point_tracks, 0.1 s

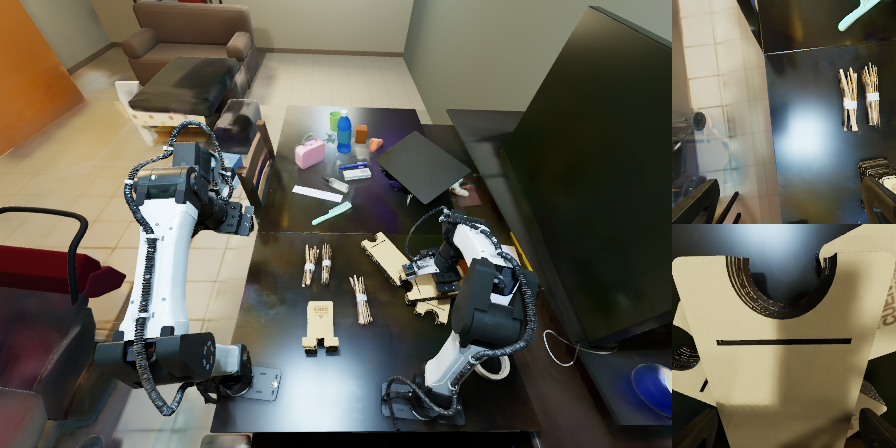R 297 169 812, -3 65 76, -14 -75 64, 93. L -251 3 642, 3 25 97, 100 9 -5, 94. Camera 798, 3 -64 -77
0: (447.7, 257.6, 0.721)
1: (441.2, 296.9, 0.776)
2: (427.4, 263.7, 0.848)
10: (206.5, 210.2, 0.526)
11: (254.6, 227.3, 0.639)
12: (208.2, 223.2, 0.645)

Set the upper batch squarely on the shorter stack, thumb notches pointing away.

0: (447.0, 258.6, 0.726)
1: (440.7, 297.9, 0.779)
2: (426.8, 264.6, 0.853)
10: (206.5, 210.3, 0.526)
11: (254.6, 227.3, 0.639)
12: (208.2, 223.2, 0.645)
